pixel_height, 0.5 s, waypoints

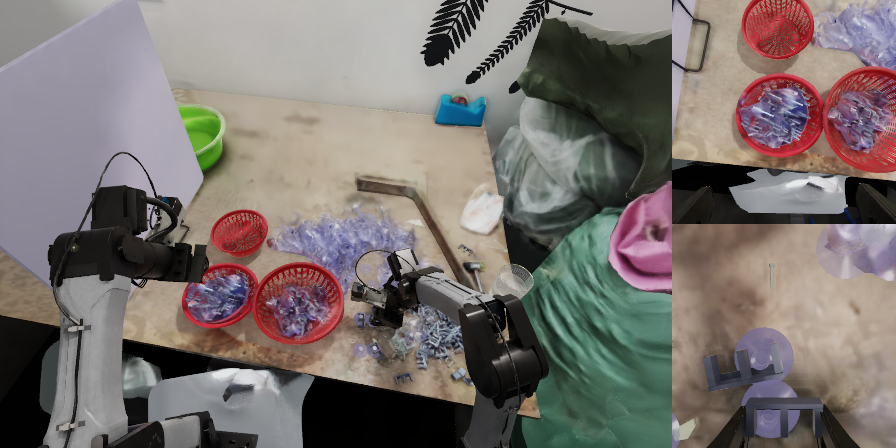R 117 863 396, -41 91 8, 24 2 97, 43. L -296 562 364, 4 87 50, 100 -1 -6, 92. Camera 879, 1 77 64, 100 -1 0

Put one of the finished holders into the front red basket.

R376315018501499500485 L182264317500500500500
